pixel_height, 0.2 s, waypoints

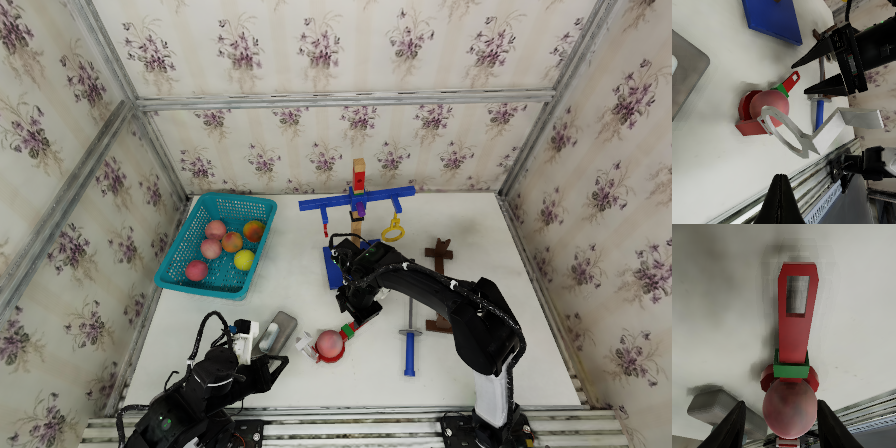R 27 841 366, -23 96 -13, 61 4 -79, 50. L -128 781 238, 67 52 53, 66 -74 -12, 0. Camera 923, -1 78 63, 100 1 0

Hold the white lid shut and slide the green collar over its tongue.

R352319079498500497501 L283362141500501501500
